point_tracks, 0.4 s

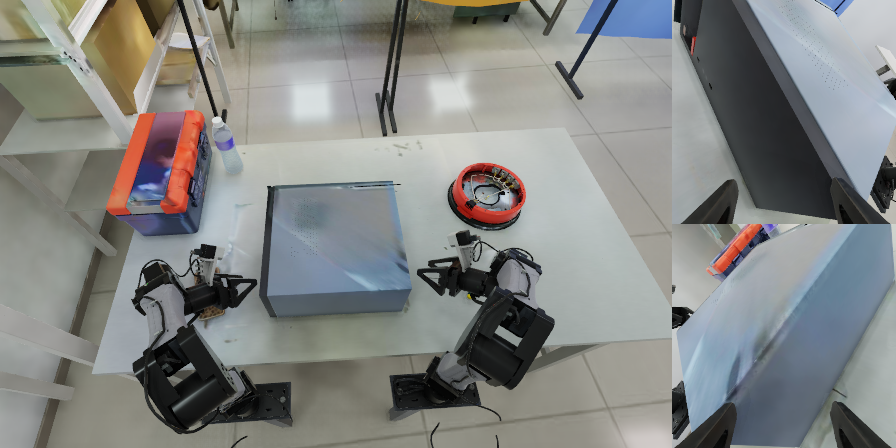R 231 110 877, -80 -20 57, 60 -19 78, 68. L -226 141 864, 72 -22 66, 68 3 -73, 67. Camera 956, -1 -54 -84
0: (477.3, 281.9, 0.809)
1: (420.9, 273.3, 0.843)
2: (434.8, 263.1, 0.911)
10: (196.8, 298.2, 0.785)
11: (253.5, 283.7, 0.832)
12: (236.3, 278.4, 0.896)

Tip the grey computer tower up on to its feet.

0: (479.0, 294.1, 0.815)
1: (422.7, 289.6, 0.843)
2: (433.8, 278.0, 0.914)
10: (195.5, 310.8, 0.789)
11: (252.8, 299.4, 0.828)
12: (238.1, 290.5, 0.895)
